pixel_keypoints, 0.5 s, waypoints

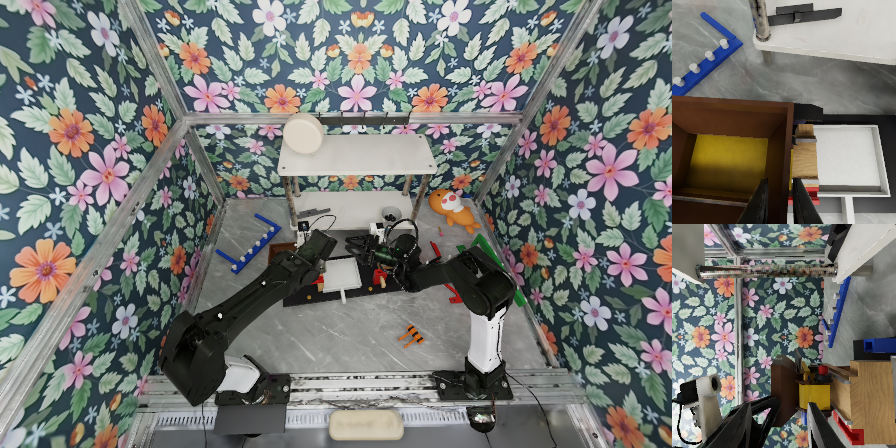R 44 66 891, -94 -28 22, 0 63 78, 39. L -88 104 841, -11 -4 99, 99 -10 11, 19. Camera 908, 0 -63 -78

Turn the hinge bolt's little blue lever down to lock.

R549547500514521496513539504 L472565447480549455464551455
